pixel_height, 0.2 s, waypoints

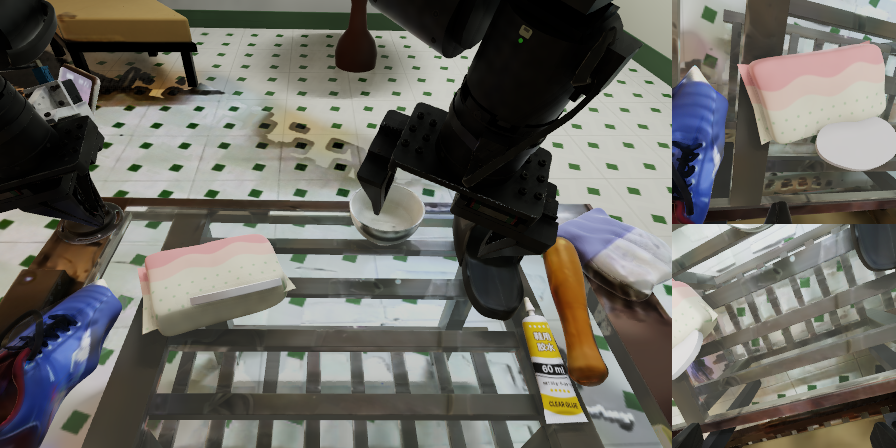R 91 242 259, -10 96 25, 92 18 -35, 95. L -238 289 311, 20 96 18, 96 -23 17, 0. Camera 480, 2 69 73, 100 -3 0

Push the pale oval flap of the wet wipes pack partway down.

R351270193494537515500 L144238143490492483501
